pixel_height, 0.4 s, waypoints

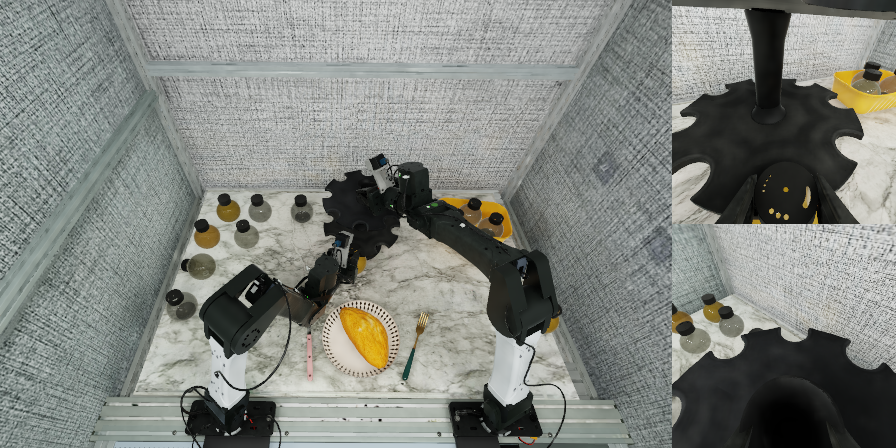R 84 636 643, -61 39 69, 76 1 66, 38. L 48 767 529, 47 19 86, 88 -6 -46, 41. Camera 888, 0 77 63, 100 0 0

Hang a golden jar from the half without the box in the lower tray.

R365190252499499500494 L352249123498475500495
